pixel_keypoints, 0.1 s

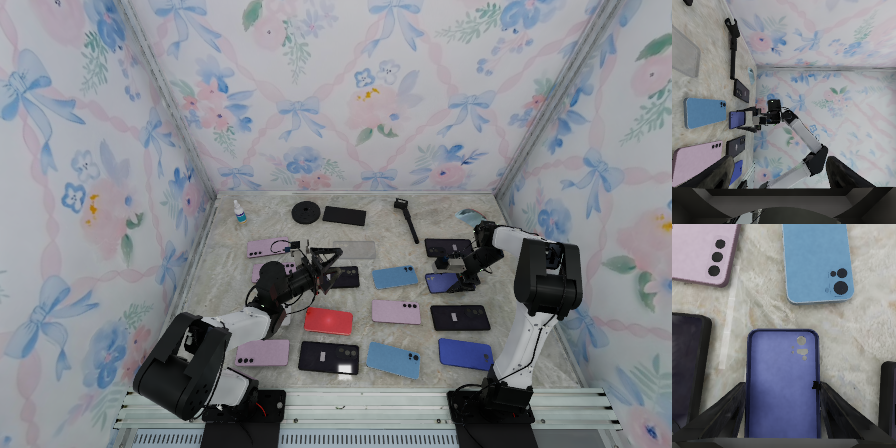R 357 182 969, -50 58 65, -9 -77 63, 71. L 4 101 790, 86 -40 33, 0 -63 -77, 92. Camera 885, 0 -63 -78

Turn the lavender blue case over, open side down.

R643544459616584477610563452 L460604469498544475499580486
